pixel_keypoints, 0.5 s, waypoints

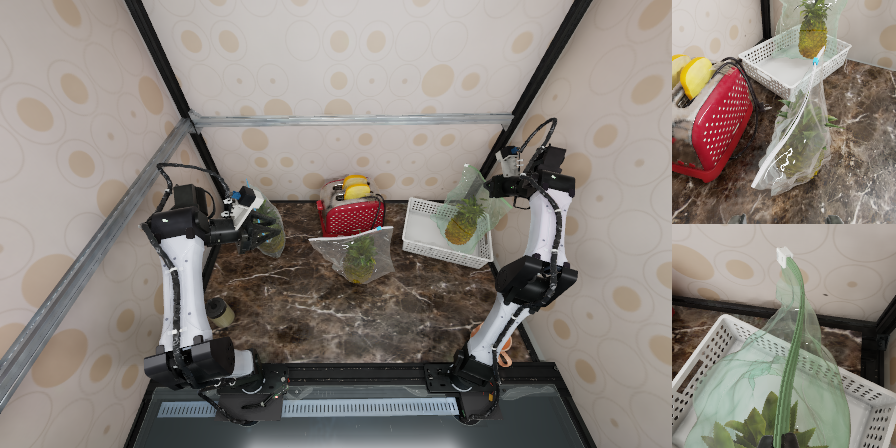R 503 -129 835, -17 -17 97, 98 -10 15, 5. L -159 7 633, 83 -7 55, 44 69 -58, 35. Camera 886, 0 -64 -77

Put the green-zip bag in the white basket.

R683459532651453528655452525 L385510500441518496434492503
